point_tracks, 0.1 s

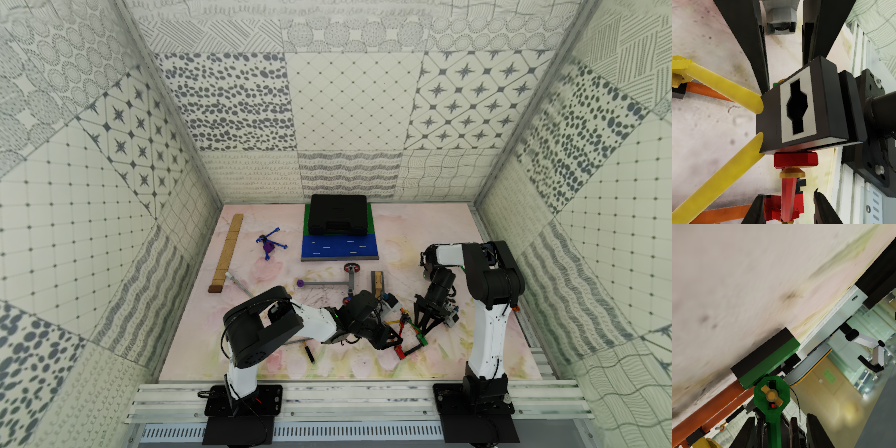R 260 319 813, -45 89 -7, 37 11 -92, 29. L 178 338 788, 85 41 33, 31 11 -94, 29. Camera 877, -1 -64 -77
0: (437.5, 292.8, 0.821)
1: (415.9, 324.9, 0.835)
2: (426.4, 332.4, 0.790)
10: (363.2, 326.3, 0.749)
11: (400.7, 342.3, 0.765)
12: (392.0, 333.9, 0.811)

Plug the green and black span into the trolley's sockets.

0: (440.2, 289.7, 0.820)
1: (417.8, 321.2, 0.836)
2: (428.3, 328.8, 0.790)
10: (362.9, 326.7, 0.749)
11: (400.4, 342.8, 0.765)
12: (391.7, 334.4, 0.811)
